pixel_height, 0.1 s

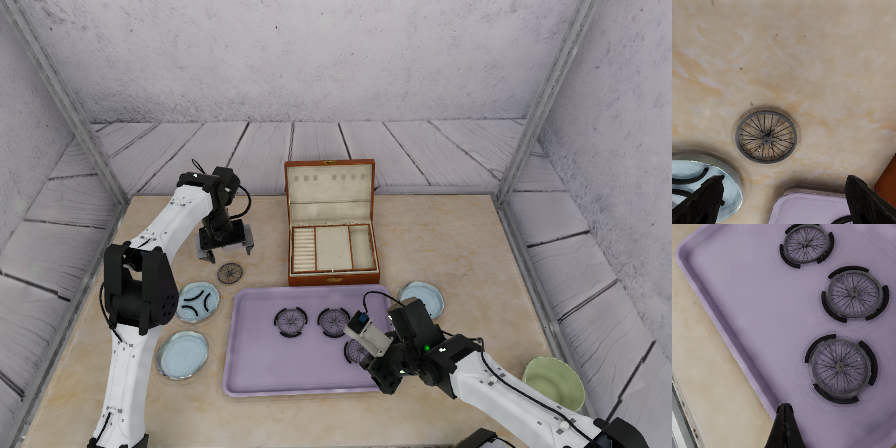R 66 786 312, -56 79 23, 55 15 82, 0. L -256 795 593, 4 100 5, 96 -5 27, 84. Camera 869, 1 75 66, 100 -1 0

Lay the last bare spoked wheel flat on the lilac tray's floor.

R364366082506494499500 L227261052493500504501
